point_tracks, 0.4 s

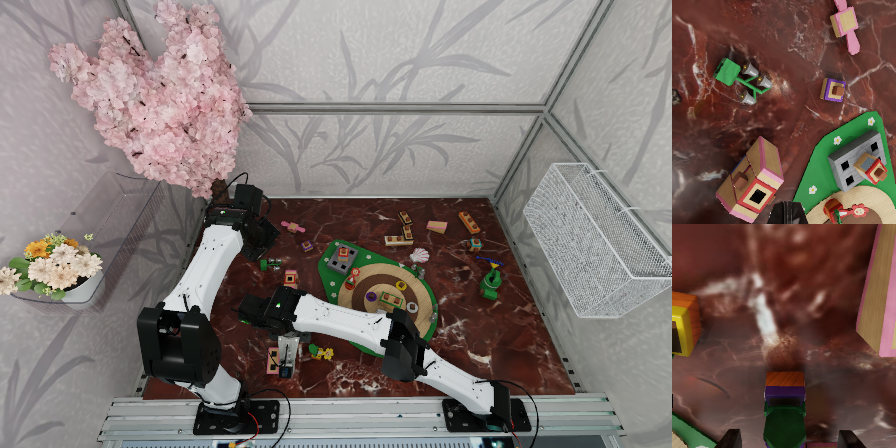R -109 286 836, 1 42 91, -100 -4 4, 49. L -186 59 854, 12 25 96, 69 -71 10, 0. Camera 882, 0 -64 -77
0: (288.6, 324.4, 0.727)
1: (308.2, 331.0, 0.835)
2: (282.7, 329.5, 0.837)
10: (252.0, 236.0, 0.739)
11: (271.2, 242.8, 0.855)
12: (266.0, 248.0, 0.853)

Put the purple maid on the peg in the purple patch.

0: (291.8, 323.9, 0.739)
1: (310.0, 329.6, 0.848)
2: (284.5, 328.1, 0.849)
